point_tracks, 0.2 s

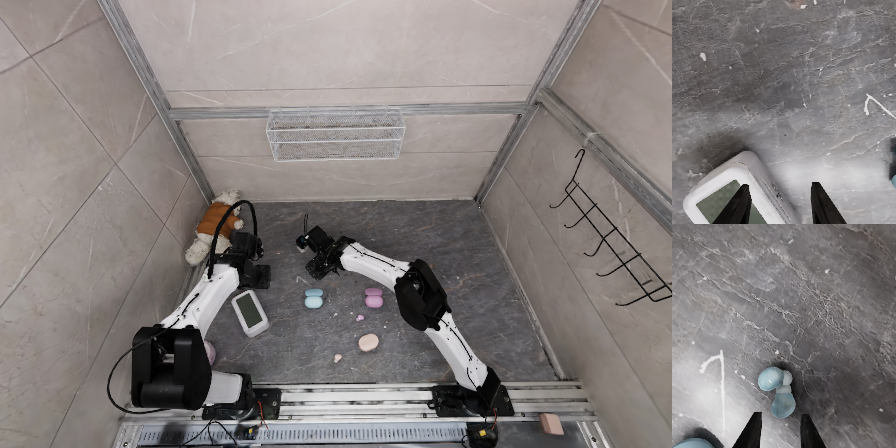R -69 158 954, -32 34 88, 67 -58 47, 26. L -241 179 857, 1 34 94, 100 -3 0, 40. Camera 875, -1 -63 -77
0: (326.3, 261.3, 0.848)
1: (311.6, 273.3, 0.943)
2: (320.9, 264.7, 0.965)
10: (247.6, 274.4, 0.744)
11: (269.1, 280.6, 0.857)
12: (250.2, 281.1, 0.857)

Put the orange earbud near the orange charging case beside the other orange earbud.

0: (328.5, 258.9, 0.799)
1: (313.4, 273.5, 0.891)
2: (321.9, 263.3, 0.914)
